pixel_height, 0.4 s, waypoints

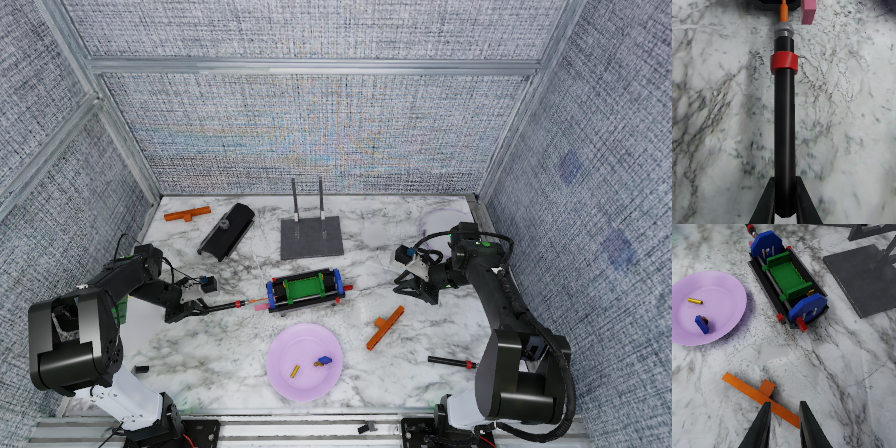R 155 717 415, -73 66 18, 24 0 97, 22. L -346 833 407, 49 86 10, 22 -1 -98, 13. Camera 887, 0 76 65, 100 -1 0

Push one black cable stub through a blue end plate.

R399285170500500500499 L211306055502499500487
